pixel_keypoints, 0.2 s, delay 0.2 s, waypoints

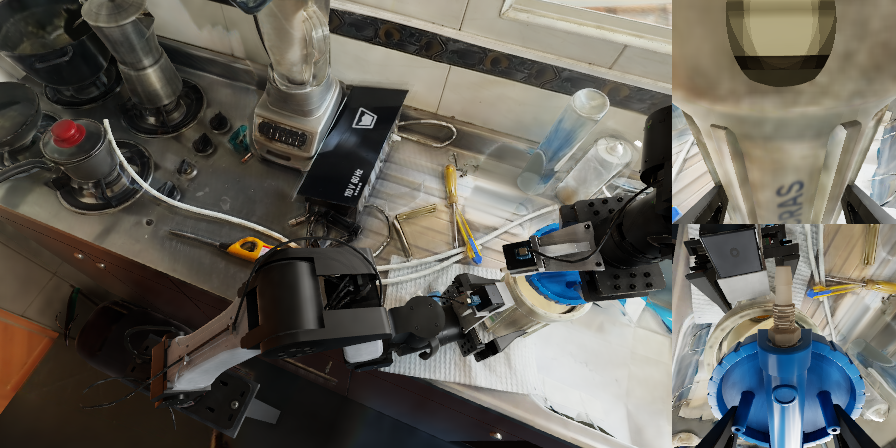R 301 45 501, 7 30 95, -10 -95 30, 65. L 274 134 641, 96 -21 17, 26 85 -46, 81. Camera 706, 0 -48 -88

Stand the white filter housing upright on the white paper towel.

R797515511740579522731529497 L601650499679651516661598487
